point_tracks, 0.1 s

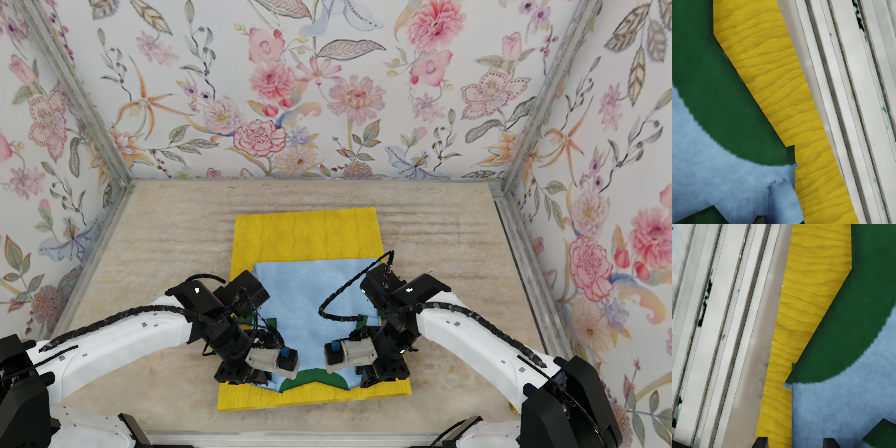R 52 288 758, -41 75 52, -26 -64 72, 24. L -137 297 766, 40 75 53, -27 65 -71, 11. Camera 877, 0 -64 -77
0: (394.3, 338.6, 0.696)
1: (367.4, 388.0, 0.742)
2: (360.2, 366.6, 0.774)
10: (230.3, 342.2, 0.703)
11: (260.9, 387.4, 0.755)
12: (267.4, 372.4, 0.777)

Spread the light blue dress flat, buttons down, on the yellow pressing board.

0: (391.8, 338.0, 0.708)
1: (366.0, 386.5, 0.755)
2: (358.9, 365.9, 0.786)
10: (230.2, 342.2, 0.703)
11: (261.2, 386.6, 0.756)
12: (267.0, 373.2, 0.776)
